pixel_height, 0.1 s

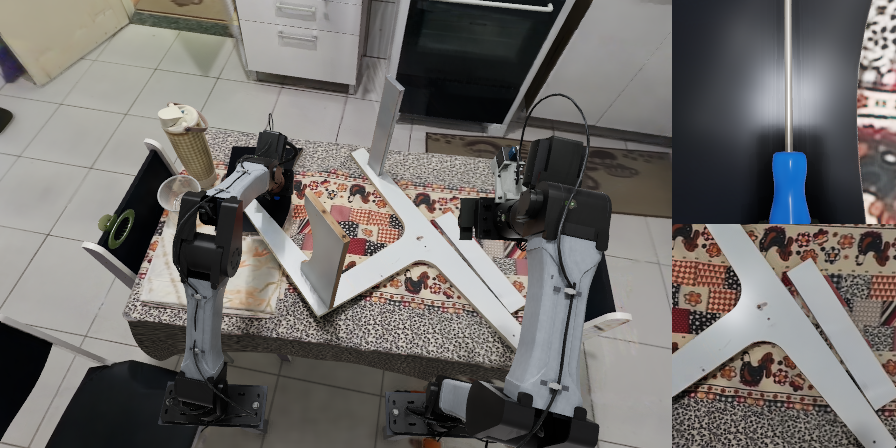R 282 582 358, 1 88 48, 100 0 -2, 92. L -138 864 635, 1 88 48, 100 -1 0, 17. Camera 891, 2 86 51, 100 -2 0

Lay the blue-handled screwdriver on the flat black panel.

R488222309 L278186027500499500494
